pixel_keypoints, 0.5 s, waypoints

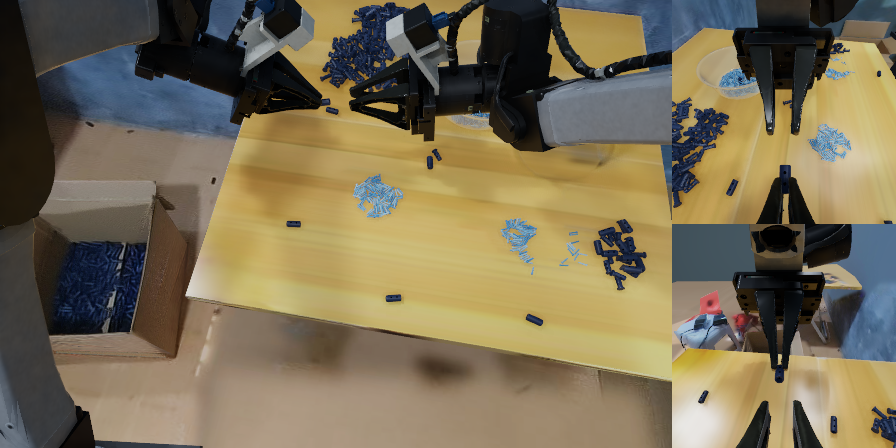R 29 -154 581, -99 4 16, 4 -88 47, 19. L -30 -154 582, 90 23 38, -3 88 -47, 7. Camera 557, -1 -44 -90

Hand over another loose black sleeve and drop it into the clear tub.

R618295492517321494519290491 L383256504480313492482292487
